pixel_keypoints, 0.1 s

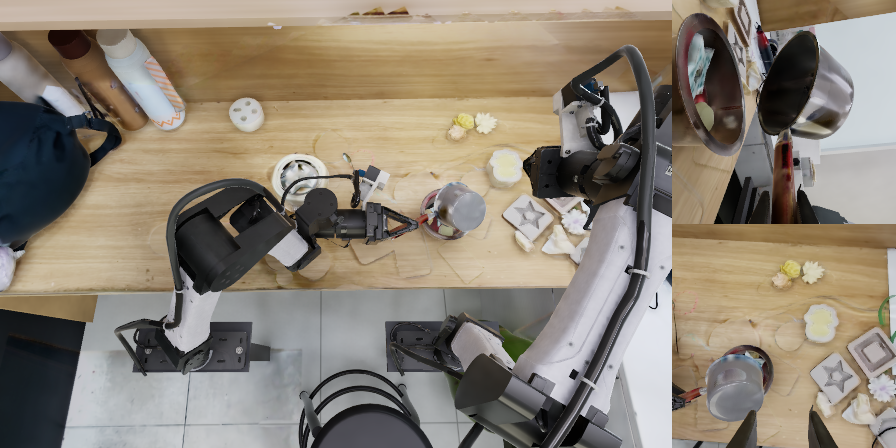R 306 -89 582, -3 -27 96, 100 -7 2, 29. L 142 3 741, 100 2 1, 1 -20 -98, 13. Camera 796, -1 -34 -94

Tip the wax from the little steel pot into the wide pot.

R755430500684413500719410500 L512502498575501506573504489
